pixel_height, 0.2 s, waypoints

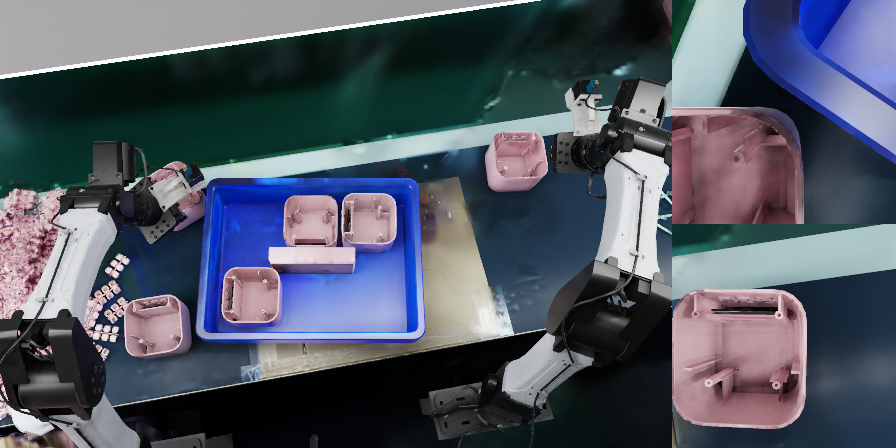R 398 890 426, -9 91 41, 100 8 5, 25. L -296 970 345, 28 92 28, 57 8 -82, 26. Camera 1051, 0 95 31, 100 0 0

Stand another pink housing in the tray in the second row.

R560154161500500500501 L182213065498500499499
